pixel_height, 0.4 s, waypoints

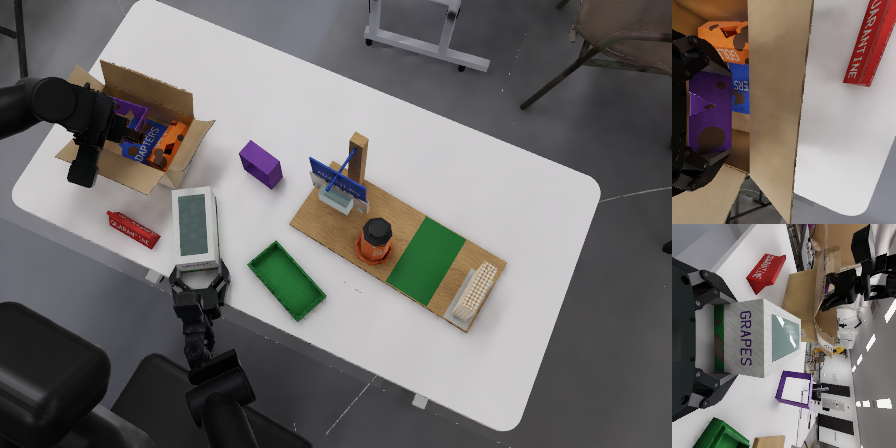R -287 1327 339, -10 26 96, 99 0 10, 81. L -466 1246 609, -11 94 34, -95 -20 24, 88. Camera 1340, 0 95 31, 100 0 0

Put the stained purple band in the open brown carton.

R201264013499501500460 L118134082500500500496
